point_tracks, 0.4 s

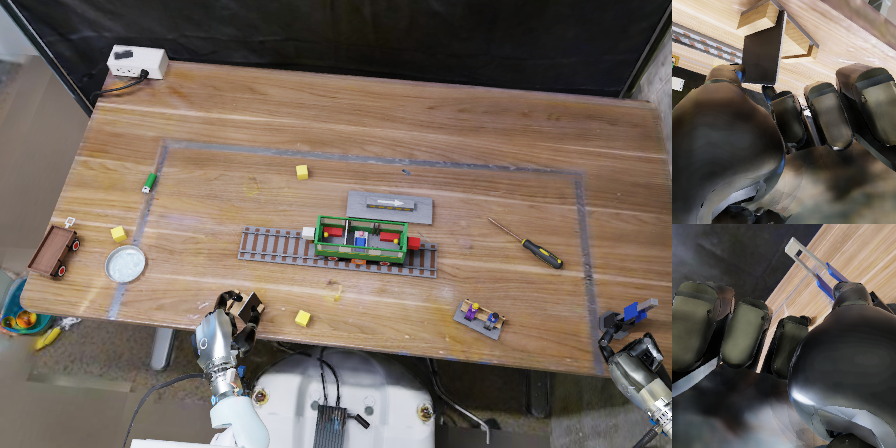R 573 208 1025, 38 -55 74, 91 35 -21, 39, tips 33 -133 245, 35 -183 245, 32 -137 144, 51 -142 133, 63 -144 118. L -185 166 1108, 35 -33 88, -86 -49 16, 23, tips -40 149 233, -41 182 234, -17 148 143, 1 156 132, 19 161 122. Camera 1135, 0 -44 -90
0: (637.0, 380.5, 0.936)
1: (618.9, 326.6, 1.031)
2: (650.5, 338.6, 1.019)
3: (0.033, -0.133, 0.245)
4: (0.035, -0.183, 0.245)
5: (0.032, -0.137, 0.144)
6: (0.051, -0.142, 0.133)
7: (0.063, -0.144, 0.118)
10: (215.1, 333.7, 1.002)
11: (238.4, 299.1, 1.111)
12: (255.5, 309.7, 1.104)
13: (-0.040, 0.149, 0.233)
14: (-0.041, 0.182, 0.234)
15: (-0.017, 0.148, 0.143)
16: (0.001, 0.156, 0.132)
17: (0.019, 0.161, 0.122)

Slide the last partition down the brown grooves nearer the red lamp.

0: (637.0, 380.5, 0.936)
1: (618.1, 326.4, 1.032)
2: (651.2, 339.0, 1.019)
4: (0.036, -0.182, 0.245)
10: (215.9, 333.0, 1.008)
11: (239.1, 298.8, 1.117)
12: (255.3, 308.6, 1.111)
